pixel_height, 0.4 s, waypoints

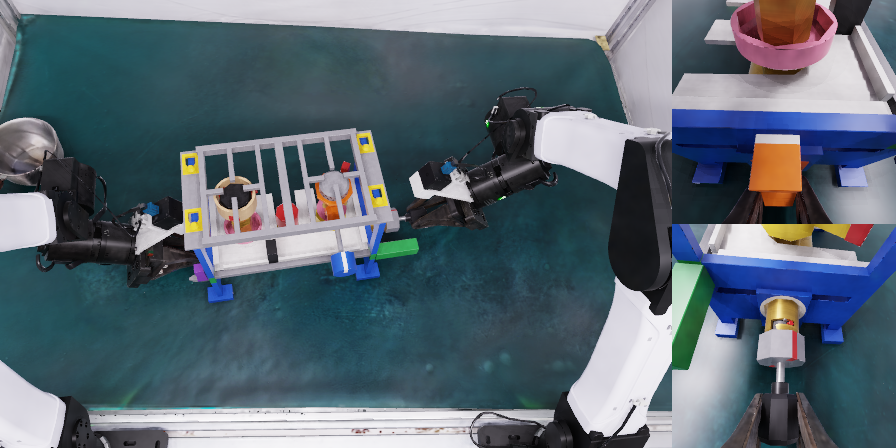R 159 678 352, -77 62 -15, -20 -1 98, 24. L -176 689 292, 83 53 15, 18 0 -98, 21. Camera 724, 4 90 44, 100 -5 0

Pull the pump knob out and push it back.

R429215046498502496476 L194253032499500500479
